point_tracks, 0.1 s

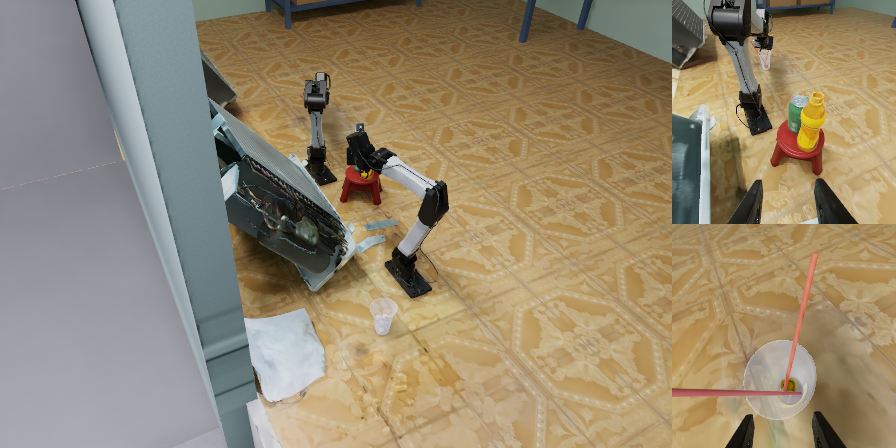R -96 -647 2778, -13 -8 99, 98 11 14, 43. L 84 -273 2009, -7 -33 94, 100 -5 6, 38. Camera 1460, 0 -77 -64
0: (319.8, 95.9, 2.660)
1: (311.5, 98.6, 2.774)
2: (323.4, 100.3, 2.783)
10: (362.1, 157.9, 1.896)
11: (366.1, 150.9, 2.011)
12: (350.7, 151.6, 2.007)

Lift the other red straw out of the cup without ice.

0: (316.9, 101.9, 2.622)
1: (310.9, 102.5, 2.738)
2: (322.1, 101.6, 2.740)
10: (362.1, 157.9, 1.896)
11: (366.1, 150.9, 2.010)
12: (350.8, 151.5, 2.007)
